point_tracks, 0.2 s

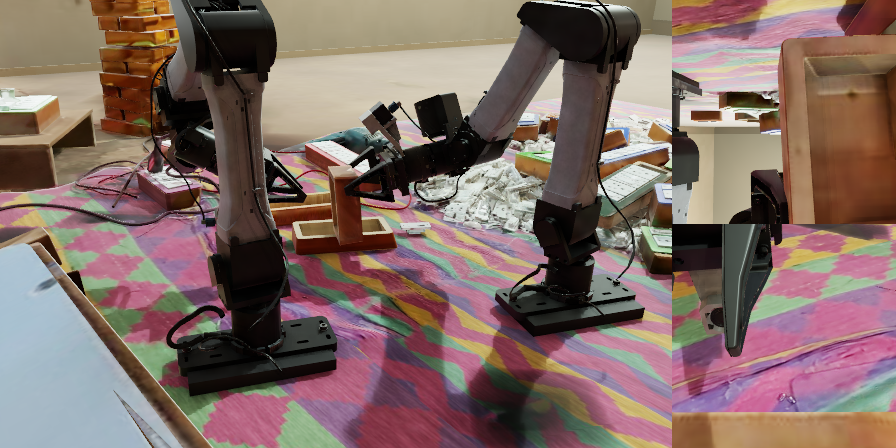R 21 -70 1015, -96 26 -5, -14 -34 93, 81. L -63 -51 959, 85 39 34, -19 -38 91, 40. Camera 462, 0 -92 -38
0: (417.0, 163.5, 1.021)
1: (353.2, 190.8, 0.968)
2: (343.8, 173.9, 1.062)
10: (226.6, 159.1, 0.917)
11: (293.7, 185.5, 0.986)
12: (298.8, 198.0, 0.931)

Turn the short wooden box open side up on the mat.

0: (415.3, 158.3, 1.014)
1: (351.4, 182.5, 0.962)
2: (340.9, 166.8, 1.042)
10: (226.6, 159.0, 0.917)
11: (293.8, 185.5, 0.986)
12: (298.9, 197.9, 0.931)
